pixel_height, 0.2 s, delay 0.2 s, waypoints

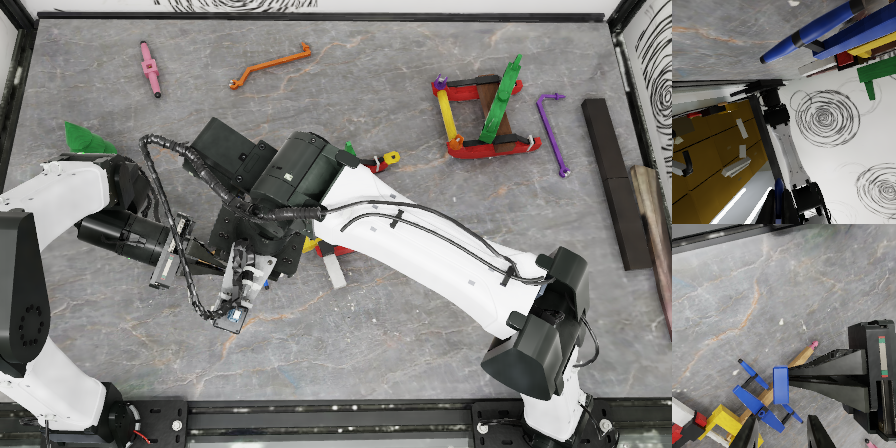R -107 659 200, -37 92 -11, -90 -33 27, 31. L -138 729 212, 91 32 -25, 35 -29 89, 4. Camera 853, 2 93 36, 100 -2 0

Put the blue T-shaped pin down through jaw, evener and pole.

R242263195500500500499 L226271124500500501496
